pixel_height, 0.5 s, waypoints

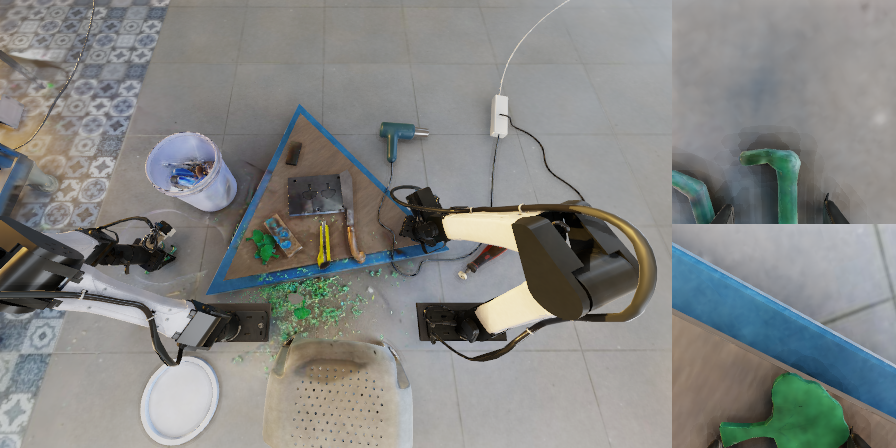R 258 737 212, 8 98 20, 94 0 -35, 59. L -570 784 146, 12 98 17, 87 -2 -49, 40. Camera 799, 0 95 31, 100 0 0

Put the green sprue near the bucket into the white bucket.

R415232070500501501460 L168256013500500499460
